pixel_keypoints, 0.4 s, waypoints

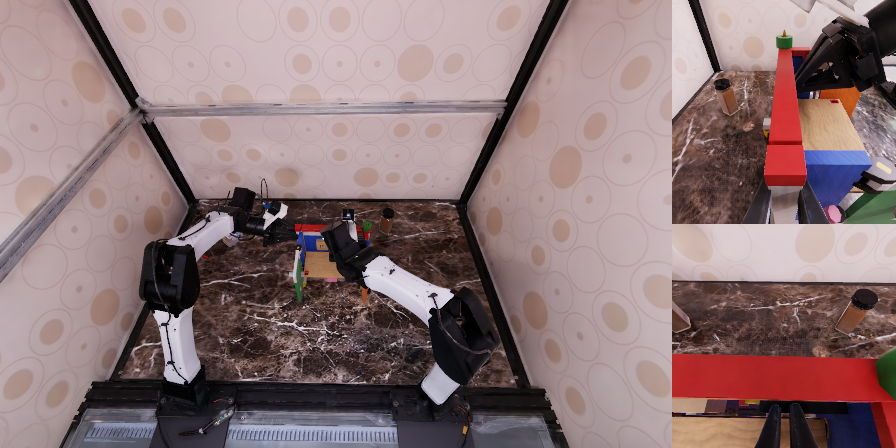R 35 54 865, 3 -24 97, 100 1 -3, 5. L -125 28 883, 97 19 17, -4 77 -64, 20. Camera 885, -1 -64 -77

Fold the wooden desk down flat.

R512545498508522497514524498 L420503500459518507460510493
